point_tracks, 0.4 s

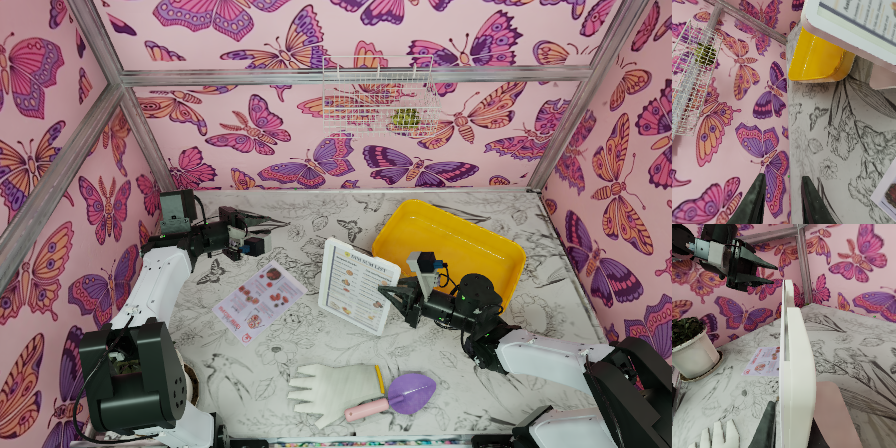R 101 128 805, -88 -29 37, 47 -51 72, 12. L -151 5 835, 79 -18 58, -1 96 30, 25. Camera 911, 0 -62 -79
0: (442.1, 307.5, 0.761)
1: (381.9, 291.1, 0.794)
2: (387.7, 281.4, 0.817)
10: (210.6, 237.1, 0.765)
11: (266.1, 236.0, 0.842)
12: (265.1, 216.2, 0.829)

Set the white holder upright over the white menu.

0: (440.6, 311.8, 0.777)
1: (382.8, 292.9, 0.812)
2: (386.4, 287.0, 0.827)
10: (210.6, 237.1, 0.765)
11: (266.1, 236.2, 0.842)
12: (265.1, 216.1, 0.829)
